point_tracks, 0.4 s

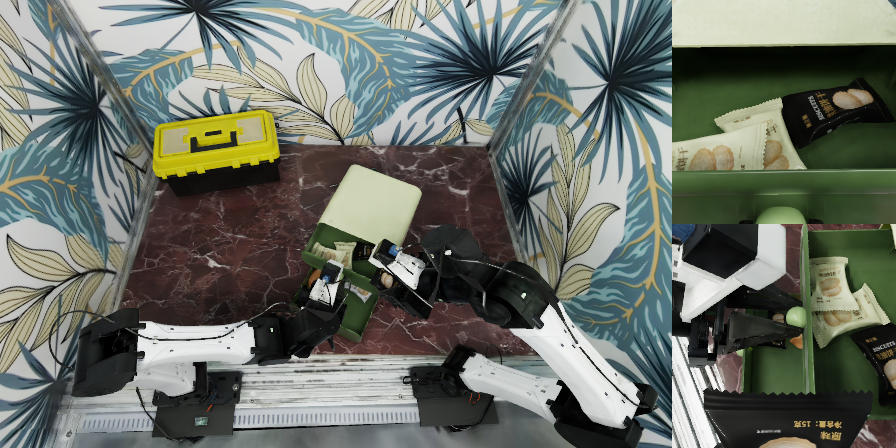R 103 115 699, -61 13 78, 43 -78 46, 41. L 1 127 824, 40 -55 74, 90 38 -21, 23. Camera 962, 1 -51 -86
0: (442.1, 284.5, 0.605)
1: (383.8, 298.3, 0.685)
2: (395.4, 270.8, 0.713)
10: (313.1, 319.7, 0.735)
11: (345.4, 284.2, 0.819)
12: (328.0, 276.4, 0.828)

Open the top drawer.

0: (442.1, 284.6, 0.604)
1: (384.1, 297.7, 0.685)
2: (395.2, 271.6, 0.712)
10: (300.6, 340.9, 0.714)
11: (333.5, 301.5, 0.799)
12: (318.6, 294.7, 0.807)
